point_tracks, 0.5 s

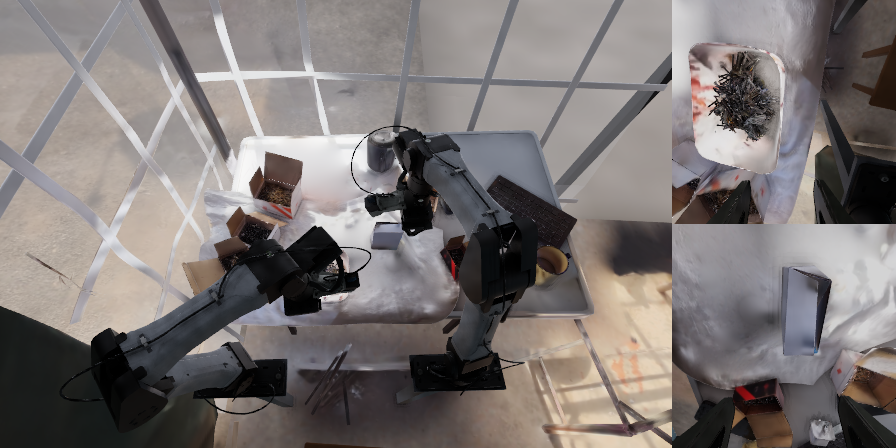R 181 -11 875, 2 51 86, -2 -86 51, 74. L -59 148 762, 12 33 94, 13 93 -34, 44. Camera 906, -1 -50 -87
0: (418.4, 191.0, 0.771)
1: (412.3, 236.6, 0.851)
2: (407.3, 203.7, 0.899)
10: (295.4, 283.7, 0.649)
11: (309.7, 308.6, 0.751)
12: (306.7, 278.6, 0.773)

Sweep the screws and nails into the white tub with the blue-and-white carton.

done
